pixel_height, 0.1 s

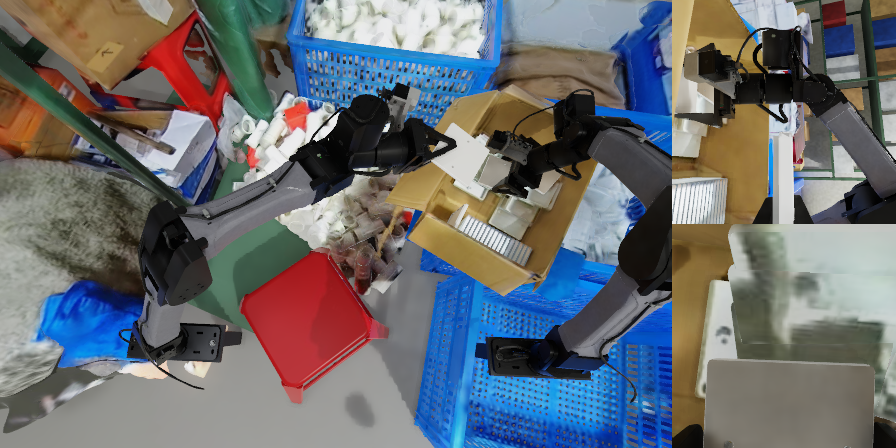R 391 746 369, -37 92 16, 42 1 91, 91. L 186 522 313, 97 19 17, 22 -97 -13, 9. Camera 803, -2 95 31, 100 2 0

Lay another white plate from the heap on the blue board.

R499176044496500500501 L447146280500500500491
